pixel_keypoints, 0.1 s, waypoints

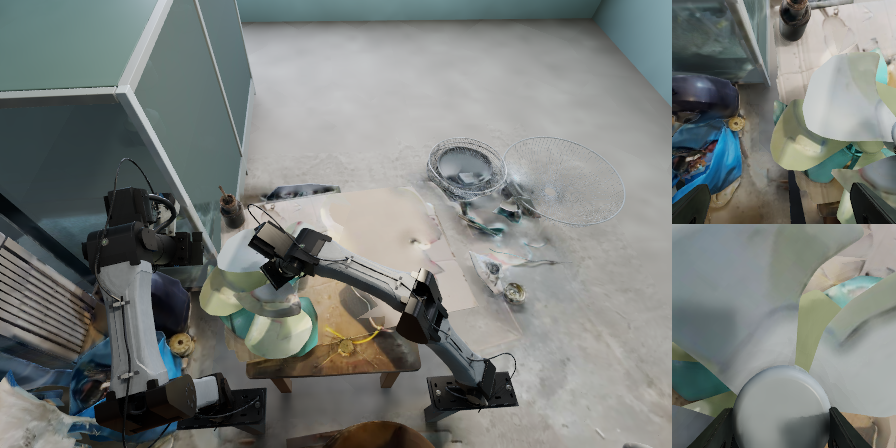R -139 114 920, -30 22 93, 75 -55 37, 59. L -342 60 789, -3 11 99, 100 -6 3, 92. Camera 987, -1 -56 -83

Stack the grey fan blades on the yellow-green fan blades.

R451571497437582507448569490 L319537500
